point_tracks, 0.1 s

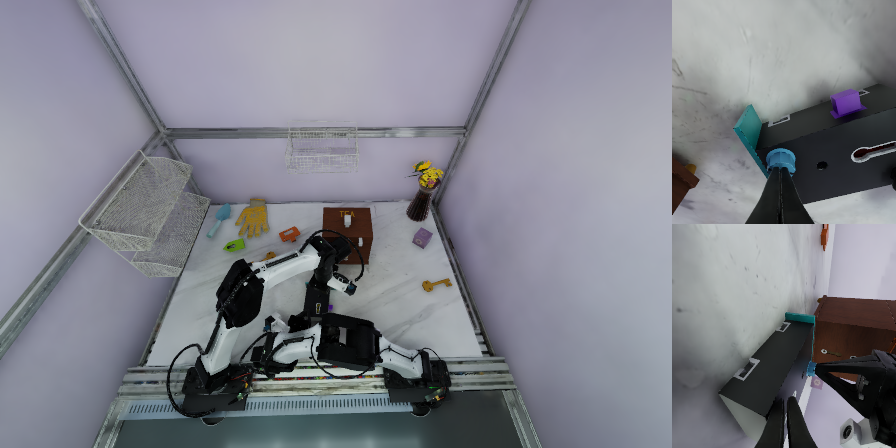R -100 307 847, 22 -43 88, 9 -89 -45, 1. L -41 225 894, 0 62 79, -42 71 -56, 0. Camera 904, 0 -63 -78
0: (293.9, 342.8, 0.742)
1: (306.7, 315.4, 0.852)
2: (306.9, 310.9, 0.843)
10: (323.6, 270.6, 0.800)
11: (323.6, 288.4, 0.889)
12: (326.0, 283.7, 0.900)

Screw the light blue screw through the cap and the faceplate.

0: (295.0, 345.9, 0.756)
1: (308.1, 320.8, 0.869)
2: (308.5, 315.9, 0.860)
10: (324.0, 271.2, 0.803)
11: (323.0, 288.2, 0.893)
12: (327.2, 284.9, 0.902)
